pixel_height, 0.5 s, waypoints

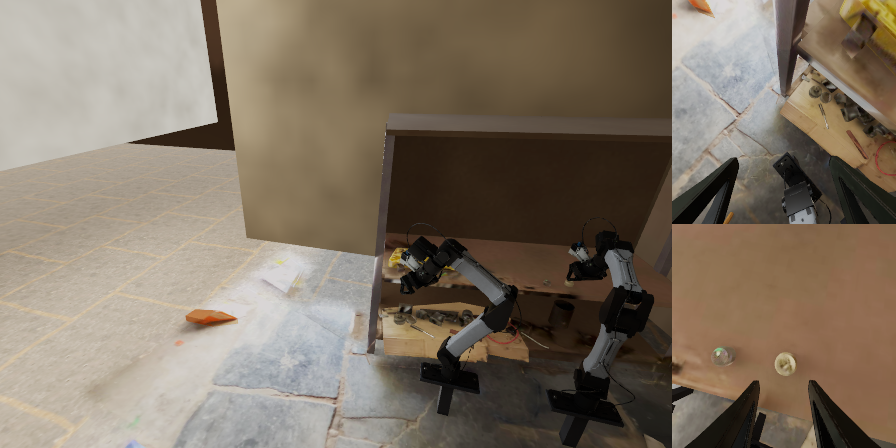R 954 746 1101, -3 84 54, 100 0 6, 51. L 285 735 1022, -29 86 41, 83 2 55, 92. Camera 1232, 0 42 91, 100 0 0

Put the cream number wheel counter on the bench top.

R593292473502491496501 L412288496
